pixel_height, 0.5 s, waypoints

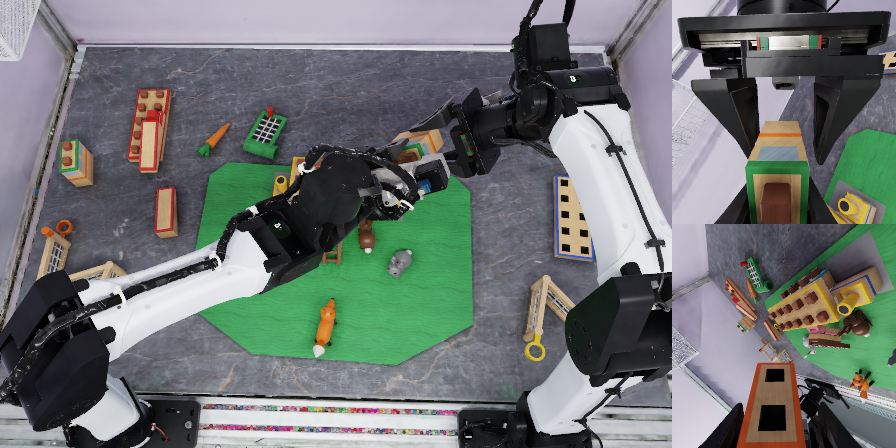R 114 635 381, -75 64 16, 42 65 -63, 52. L 85 626 359, 63 30 72, 41 66 -63, 31. Camera 863, -2 93 38, 100 2 0

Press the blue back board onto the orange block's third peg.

R410145216500501500499 L405155236500500500469
